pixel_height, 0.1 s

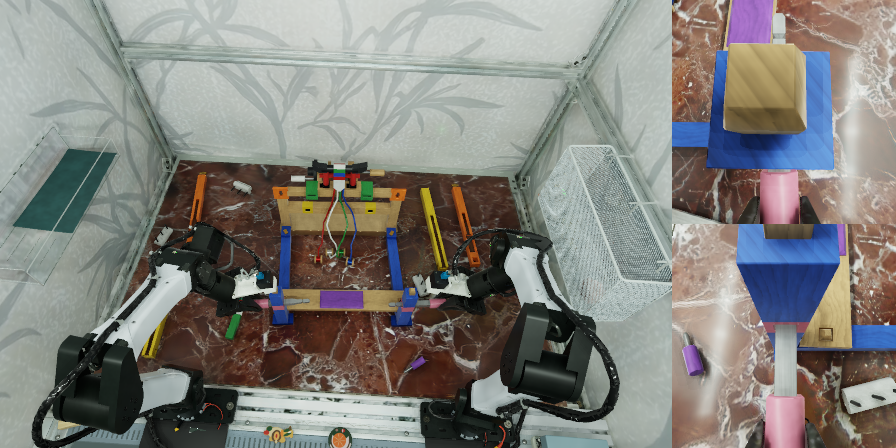R 248 852 372, -61 79 -1, -2 0 100, 20. L -178 854 371, 59 81 3, 5 0 -100, 21. Camera 967, 0 82 57, 100 0 0

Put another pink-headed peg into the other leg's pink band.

R436303113501500501498 L258303113500500500497
